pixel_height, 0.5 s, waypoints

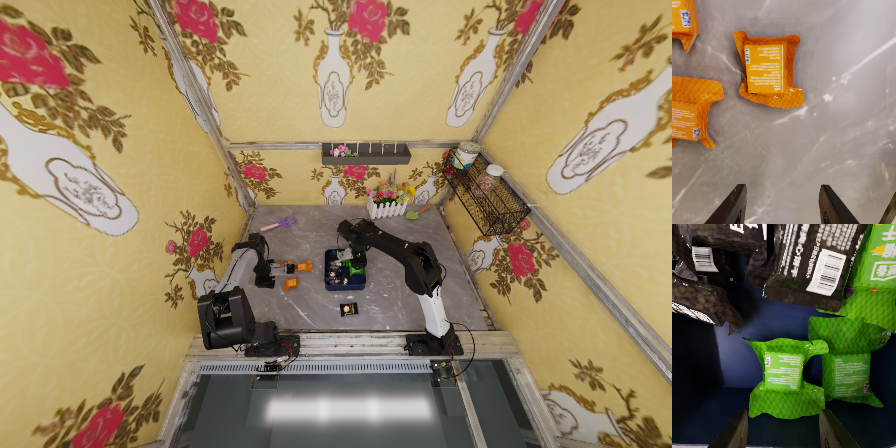R 84 807 441, 1 100 0, -6 1 100, 44. L -277 788 351, 8 100 1, 14 0 -99, 49. Camera 882, -1 77 64, 100 1 0

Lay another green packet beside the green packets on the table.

R356269018500505500499 L272281094500500500501
